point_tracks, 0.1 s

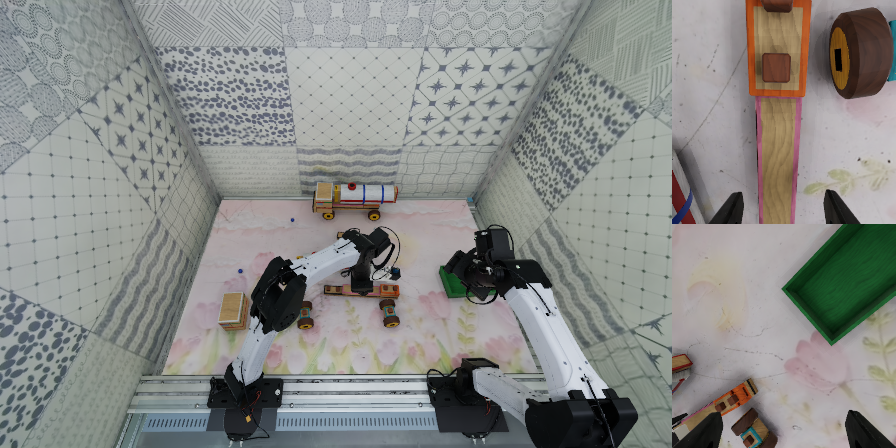R 352 148 778, -2 20 98, 75 65 -12, 75. L 89 201 893, 14 61 78, -3 79 -61, 50. Camera 894, 0 -63 -78
0: (482.2, 275.0, 0.661)
1: (445.8, 264.7, 0.784)
2: (472.7, 287.1, 0.772)
10: (360.8, 267.6, 0.799)
11: (363.6, 295.4, 0.871)
12: (362.8, 275.6, 0.914)

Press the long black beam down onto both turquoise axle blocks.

0: (482.0, 275.1, 0.661)
1: (445.6, 264.7, 0.784)
2: (472.7, 287.2, 0.772)
10: (362.0, 267.7, 0.813)
11: (365.8, 295.6, 0.883)
12: (365.3, 276.2, 0.927)
